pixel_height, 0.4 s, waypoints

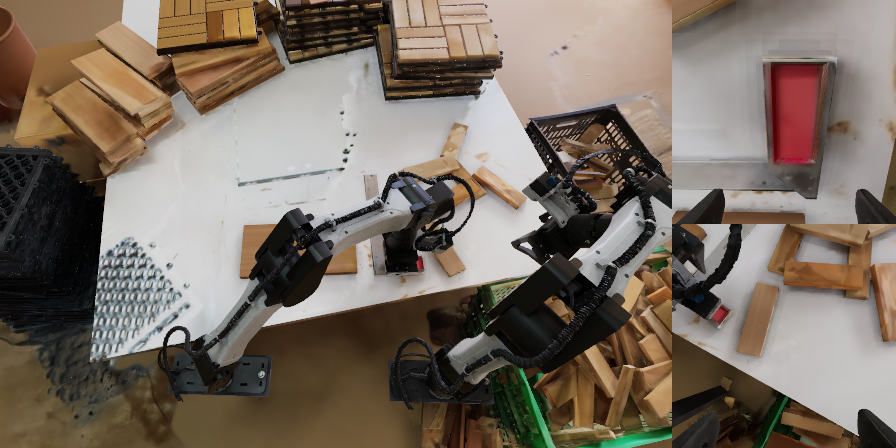R 366 662 334, -37 83 42, 77 2 64, 84. L 122 818 350, -1 100 -1, 6 -1 -100, 80. Camera 871, -2 88 47, 100 2 0

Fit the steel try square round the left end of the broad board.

L395265011500500500499
